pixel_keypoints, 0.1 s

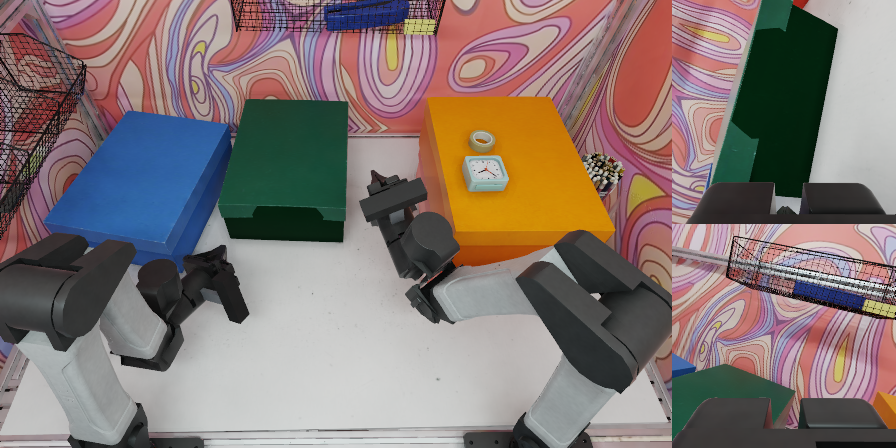R 68 -83 757, -32 -87 38, 93 -36 -4, 0. L -229 50 852, 49 -53 69, 20 84 50, 0. Camera 768, 1 -60 -80

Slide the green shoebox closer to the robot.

R555520526526437528536432528 L336592512382543514379531513
